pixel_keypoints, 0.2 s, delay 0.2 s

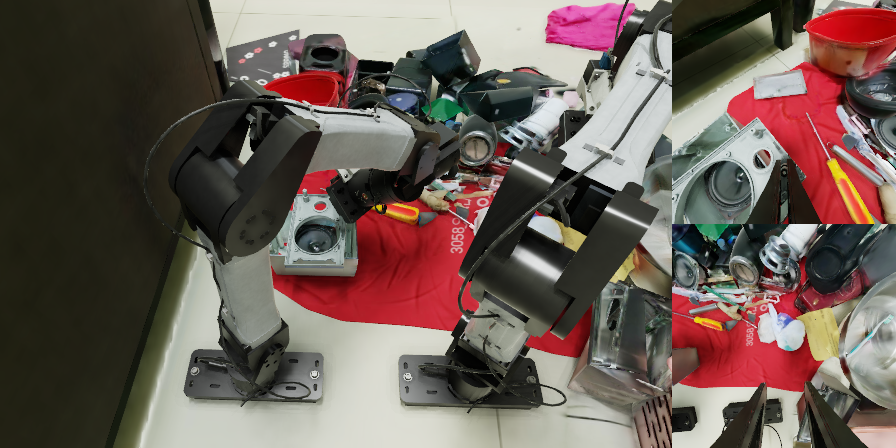R 328 -77 645, 6 31 95, 99 9 -9, 40. L -1 -52 780, -49 2 87, 71 -57 41, 8. Camera 705, -2 -61 -80

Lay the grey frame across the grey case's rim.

R784349500 L539452505500455500492465504
